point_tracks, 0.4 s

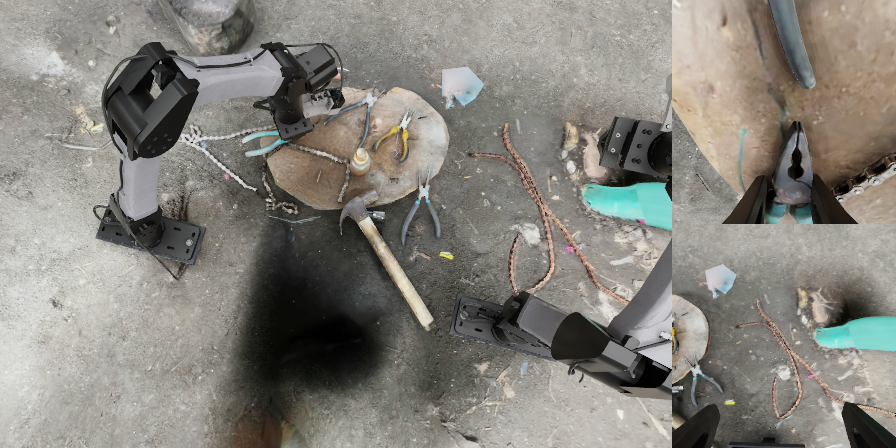R 443 -112 706, 10 -24 97, 97 22 -5, 92. L -94 -203 1036, -1 23 97, 36 91 -21, 32. Camera 979, 0 -22 -98
0: (686.1, 155.6, 0.590)
1: (598.7, 139.5, 0.709)
2: (675.0, 155.9, 0.703)
10: (287.9, 104.0, 0.919)
11: (296.7, 140.6, 1.031)
12: (288.5, 119.7, 1.042)

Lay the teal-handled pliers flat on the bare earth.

0: (686.1, 155.6, 0.590)
1: (598.7, 139.5, 0.708)
2: (675.0, 155.9, 0.703)
10: (275.6, 98.4, 0.833)
11: (285.3, 132.2, 0.948)
12: (280.3, 124.2, 0.952)
